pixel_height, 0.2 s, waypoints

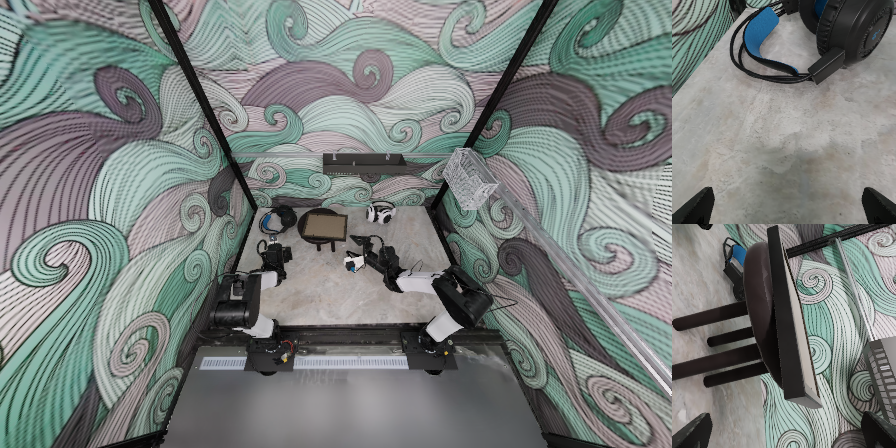R 65 694 463, -74 9 66, 12 -96 26, 88. L -295 803 505, -29 50 82, 95 7 29, 88. Camera 878, 0 76 64, 100 0 0

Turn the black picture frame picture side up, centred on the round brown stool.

R348242189519501492460 L277250075
